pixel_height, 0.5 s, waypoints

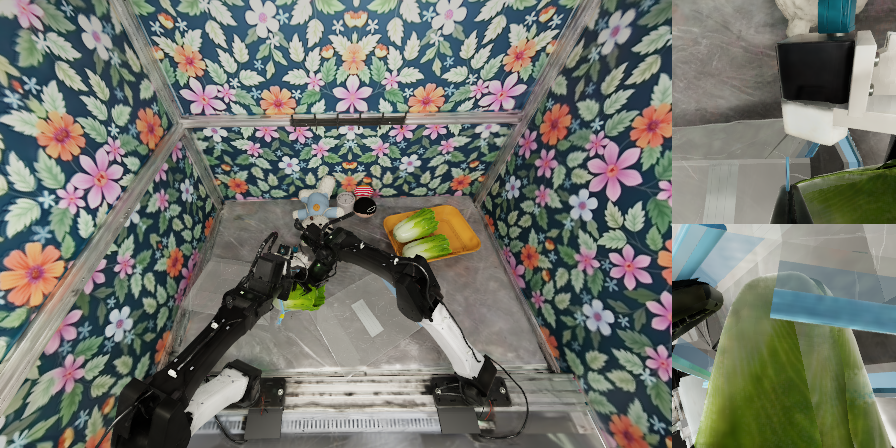R -119 786 374, -57 70 -42, 40 69 60, 68. L -181 743 407, 2 73 68, 95 20 -24, 1. Camera 890, -1 77 64, 100 1 0

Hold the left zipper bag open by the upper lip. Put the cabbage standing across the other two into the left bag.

R296293090506501505495 L280277149501500497499
